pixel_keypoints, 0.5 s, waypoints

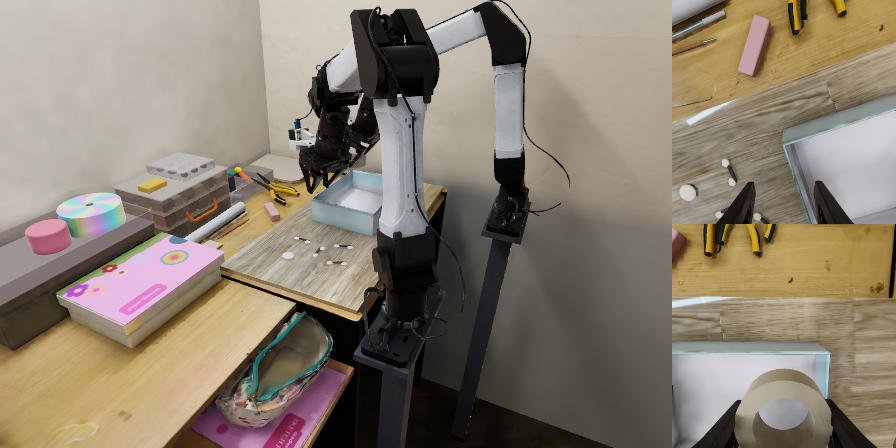R 48 -167 1088, -25 76 60, 48 -44 76, 59. L -39 -88 968, -21 73 65, 73 -32 60, 46. Camera 489, 0 -88 -48

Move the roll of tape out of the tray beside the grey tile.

R510332557494396567500390537 L524393481512453480498467474
